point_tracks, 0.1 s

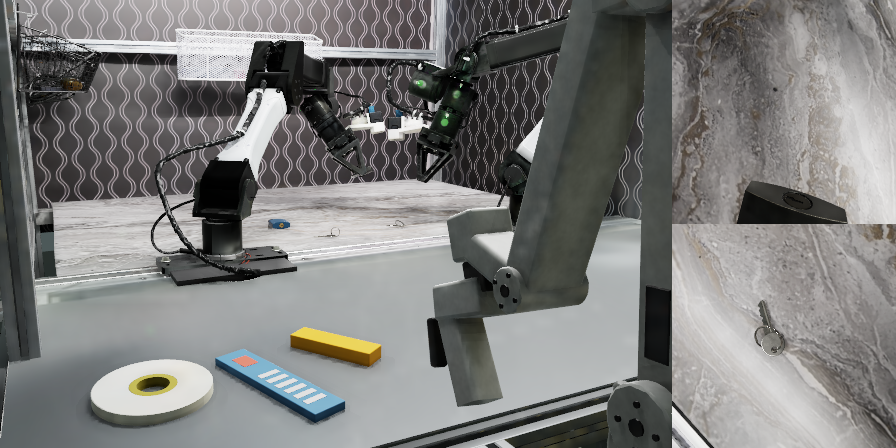R 180 -100 1273, -39 91 16, 34 -2 94, 37. L 54 -123 1410, 59 80 4, 5 1 -100, 35. Camera 271, 0 -98 -21
0: (448.4, 120.1, 1.254)
1: (421.2, 174.1, 1.246)
2: (426.9, 175.7, 1.300)
10: (328.5, 126.9, 1.406)
11: (361.1, 168.8, 1.383)
12: (359.0, 170.6, 1.438)

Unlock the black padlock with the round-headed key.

0: (448.4, 120.1, 1.254)
1: (421.3, 174.2, 1.247)
2: (426.9, 175.7, 1.299)
10: (325.0, 114.3, 1.397)
11: (363.6, 151.4, 1.394)
12: (361.5, 153.5, 1.413)
